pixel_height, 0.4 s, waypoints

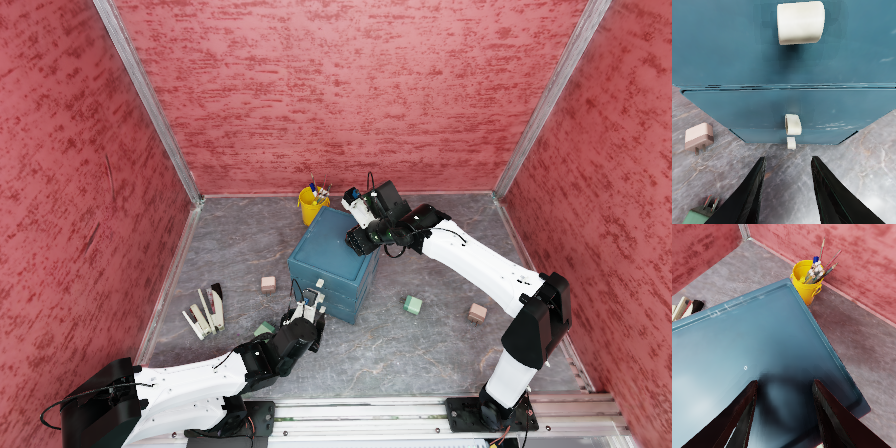R 52 645 507, -42 76 50, 76 -1 65, 54. L -61 781 358, 31 49 81, 93 4 -37, 44. Camera 880, 0 76 65, 100 0 0

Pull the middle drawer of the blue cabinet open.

R360244209491501493501 L319304113504501494499
